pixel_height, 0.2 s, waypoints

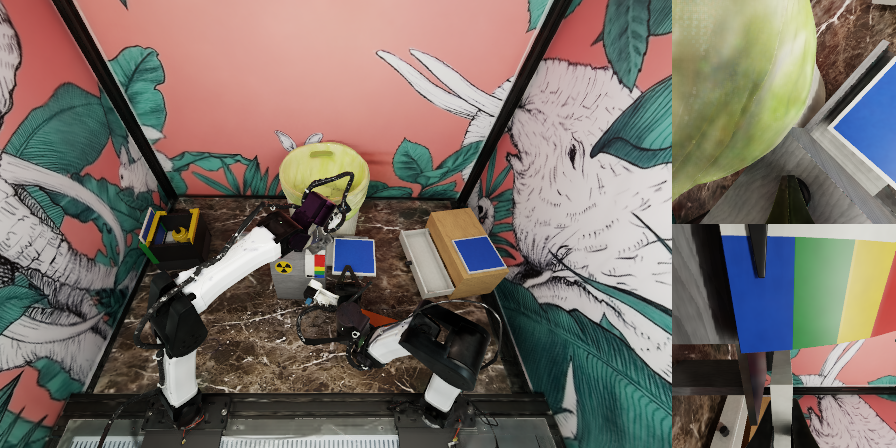R 53 737 437, 3 0 100, 1 -100 0, 9. L -30 673 529, 17 73 66, 60 45 -66, 0. Camera 904, 2 77 63, 100 -3 0

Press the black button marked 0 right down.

R348271167500500500491 L316239203488500509500
